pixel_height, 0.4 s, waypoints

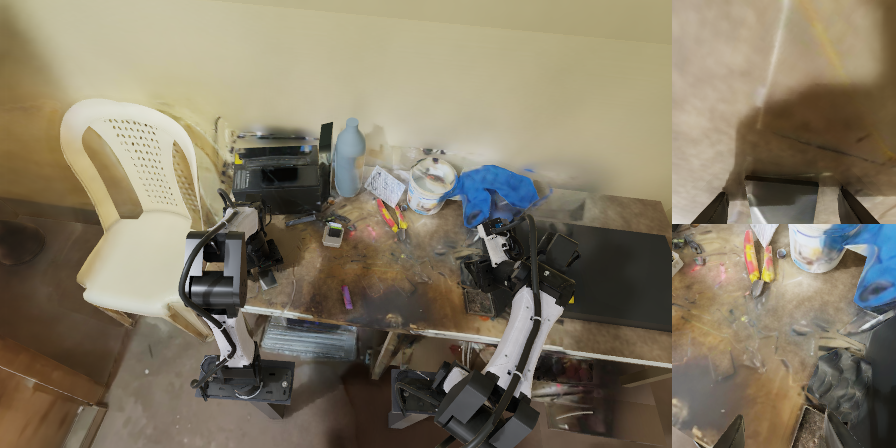R 338 773 386, -24 73 64, 94 1 34, 44. L -174 956 439, 8 99 -12, 91 -2 42, 63. Camera 970, 2 85 53, 100 -2 0

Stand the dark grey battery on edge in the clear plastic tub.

R478262197 L265273012500499501488
